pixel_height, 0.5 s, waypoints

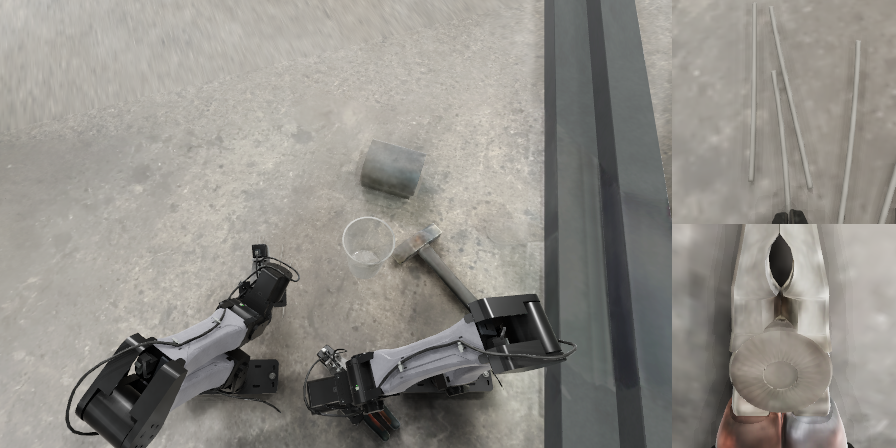R 61 932 81, 1 100 -1, 71 0 70, 50. L -158 938 343, -6 75 66, 100 1 8, 2. Camera 952, 1 88 47, 100 -1 0

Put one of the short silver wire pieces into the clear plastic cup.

R361392074501508500459 L265276040496501500498
